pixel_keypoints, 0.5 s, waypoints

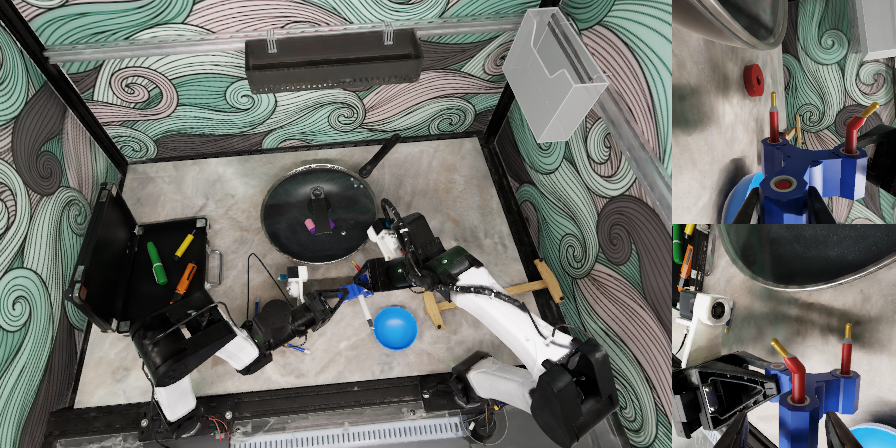R 66 119 871, -61 24 75, 78 1 63, 45. L 14 163 915, 82 -40 41, 20 -48 -85, 26. Camera 968, -3 -52 -86

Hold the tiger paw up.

R568573515516588513540585516 L461645500507604512505608488
